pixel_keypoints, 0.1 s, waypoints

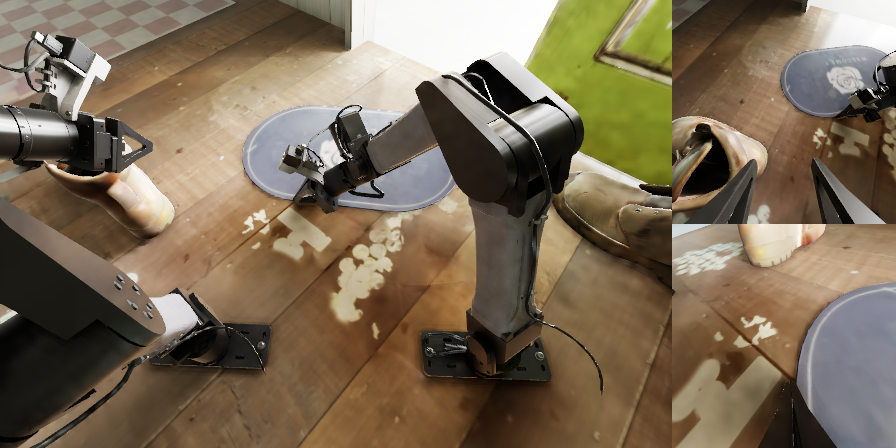R -83 -53 659, -80 32 51, 7 -79 60, 0. L -314 -124 447, 25 -20 95, 95 25 -20, 58. Camera 546, -3 -52 -85

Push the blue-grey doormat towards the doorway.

R513413529472447545474437542 L196367501315387499271371502
